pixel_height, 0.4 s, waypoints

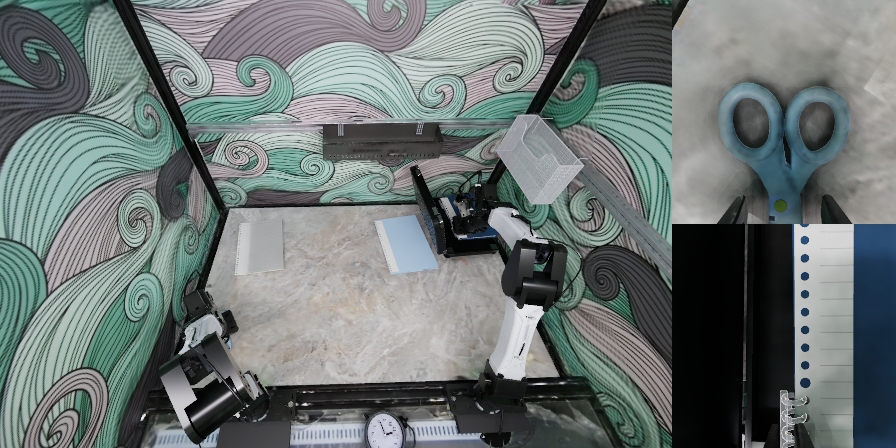R 445 790 637, -10 90 43, 99 6 10, 7. L -366 871 299, -21 93 30, 83 1 56, 40. Camera 889, 0 76 64, 100 1 0

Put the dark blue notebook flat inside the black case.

R451234060494502499493 L222330018500500500499
